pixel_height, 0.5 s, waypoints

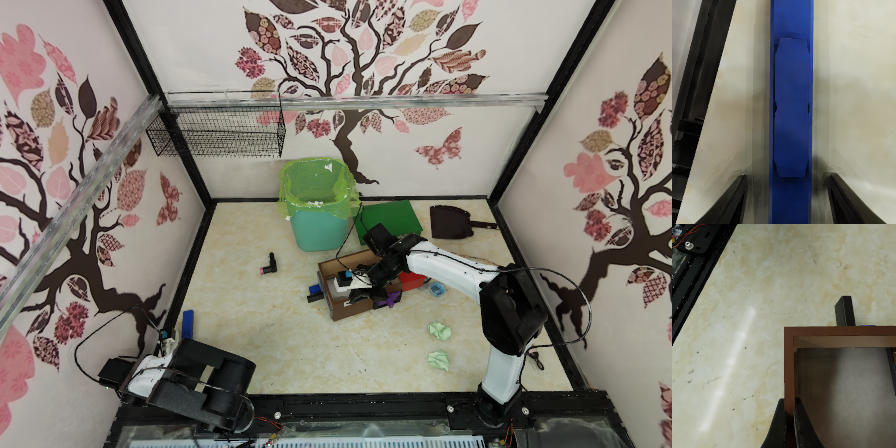R 37 772 380, -62 76 -22, -31 3 95, 7. L -423 874 226, -11 91 41, 97 1 25, 59. Camera 889, -1 76 64, 100 1 0

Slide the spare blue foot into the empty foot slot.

R353297124496500499493 L184370014500500500441
